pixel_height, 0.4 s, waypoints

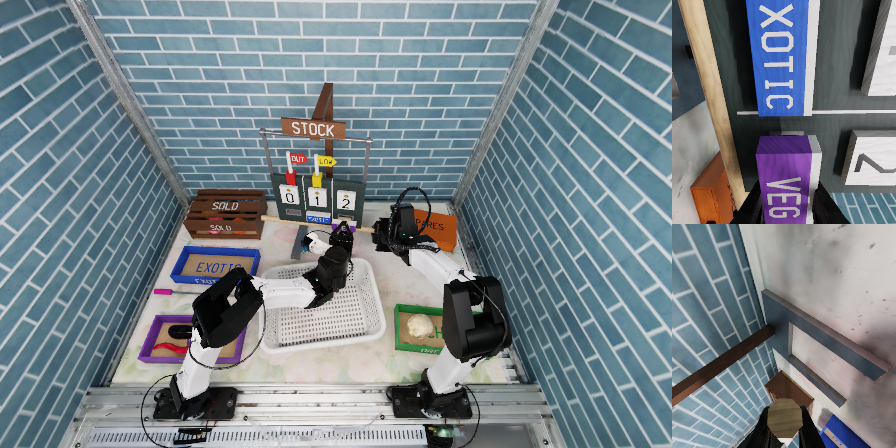R 131 730 588, -32 62 71, -10 72 -68, 18. L 27 680 556, 14 1 99, 1 -100 1, 33. Camera 893, 0 76 64, 100 -1 0

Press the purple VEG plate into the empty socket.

R375231163500500500482 L344228213500501500467
